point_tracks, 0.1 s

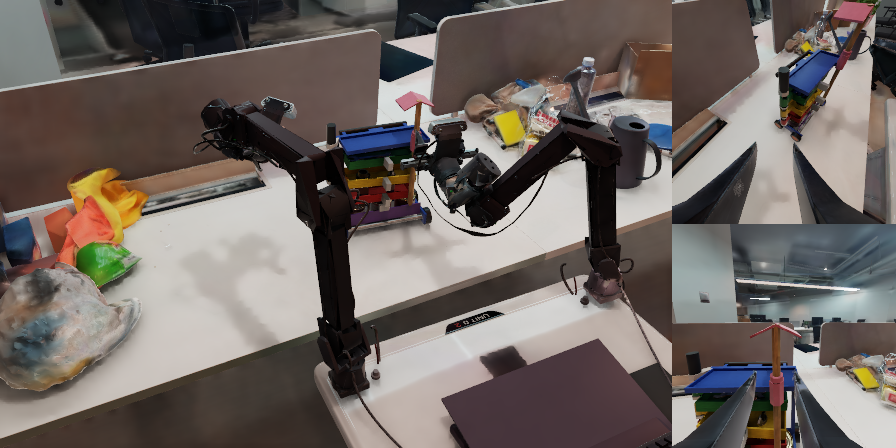R 198 -195 1323, -27 -75 60, 96 -17 23, 39. L -99 -153 1290, 50 -2 86, 82 34 -47, 38. Camera 930, 0 -80 -60
0: (447.6, 173.5, 1.251)
1: (413.8, 136.8, 1.316)
2: (438.9, 133.2, 1.330)
10: (254.5, 147.0, 1.186)
11: (300.0, 155.8, 1.276)
12: (278.8, 148.2, 1.303)

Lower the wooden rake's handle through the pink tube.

done
